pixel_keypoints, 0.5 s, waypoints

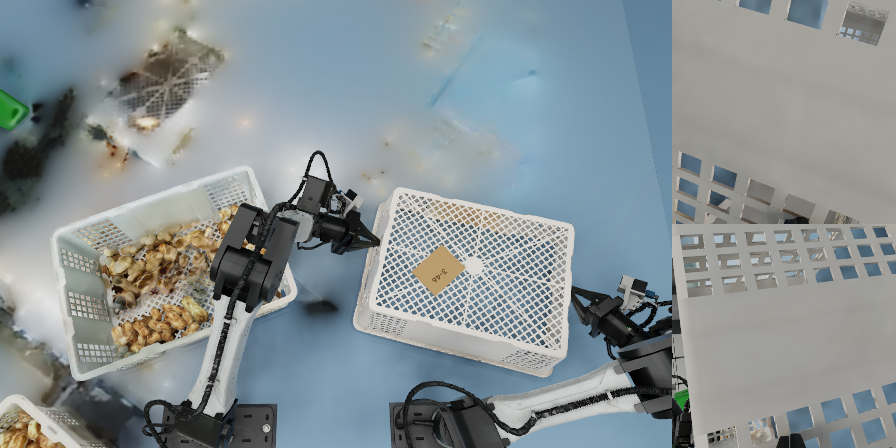R 518 147 929, -46 -57 68, 32 60 73, 0. L 90 41 982, 91 28 30, 40 -47 -79, 0. Camera 1059, 1 -36 -93

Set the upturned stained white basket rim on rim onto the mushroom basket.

R775659498724595491722602492 L498503478549523474545529475
